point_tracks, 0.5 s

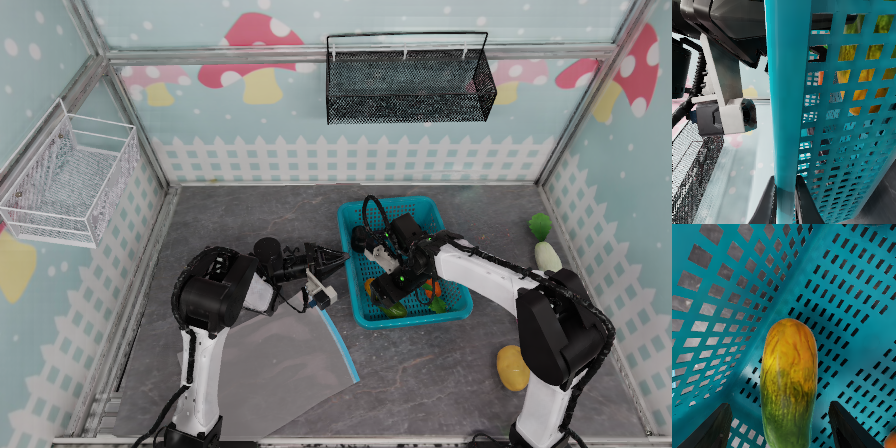R 117 159 922, -31 48 82, 77 -39 51, 70. L 19 81 941, 97 -18 14, 0 63 77, 12. Camera 887, 0 -63 -78
0: (410.4, 273.2, 0.823)
1: (372.5, 301.9, 0.900)
2: (399.9, 283.5, 0.945)
10: (293.8, 268.3, 0.924)
11: (343.9, 262.2, 0.954)
12: (344.0, 254.4, 0.929)

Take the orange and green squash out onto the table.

0: (407.7, 281.3, 0.847)
1: (371.1, 307.1, 0.927)
2: (399.1, 289.1, 0.970)
10: (293.8, 268.2, 0.924)
11: (343.9, 260.9, 0.950)
12: (344.0, 255.6, 0.932)
